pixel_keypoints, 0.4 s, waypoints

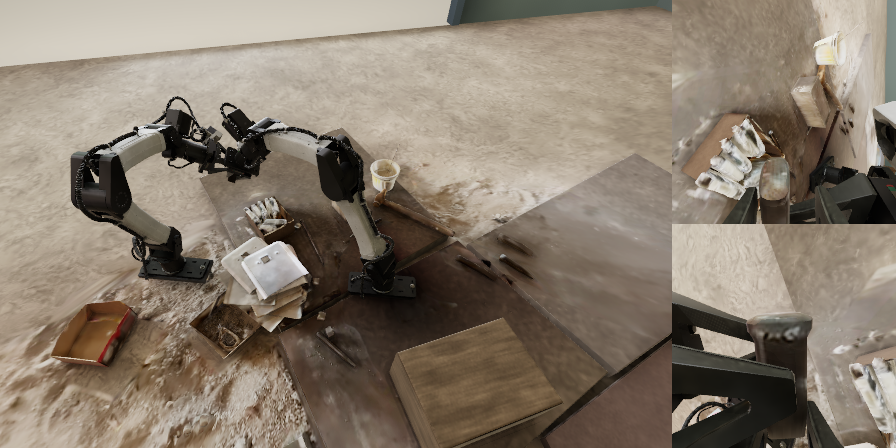R -323 -153 1047, -58 37 73, 82 24 53, 25. L -332 -192 1063, 80 20 56, 58 -45 -68, 35. Camera 887, 0 -66 -75

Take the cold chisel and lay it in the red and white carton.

R413398500395426506401429494 L360394505401406510396419503
